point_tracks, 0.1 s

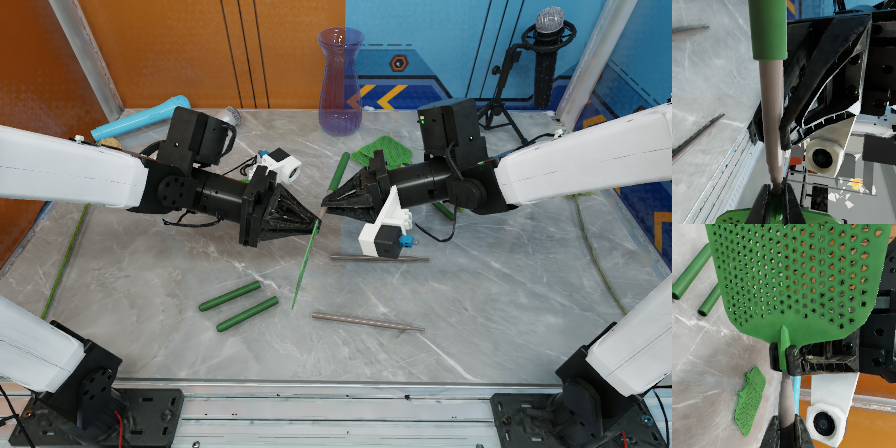R -6 -28 557, -96 21 19, -28 -72 -64, 9. L -35 0 531, 96 29 6, 23 -61 -76, 7. Camera 541, 0 -68 -73
0: (415.3, 185.3, 0.534)
1: (334.5, 211.7, 0.566)
2: (328.7, 196.7, 0.548)
10: (224.9, 198.4, 0.524)
11: (312.4, 217.9, 0.520)
12: (308.7, 230.2, 0.541)

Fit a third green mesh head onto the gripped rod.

0: (415.6, 183.8, 0.535)
1: (333.8, 207.9, 0.563)
2: (329.8, 197.5, 0.550)
10: (222.4, 200.8, 0.521)
11: (309.5, 222.3, 0.516)
12: (306.6, 232.9, 0.534)
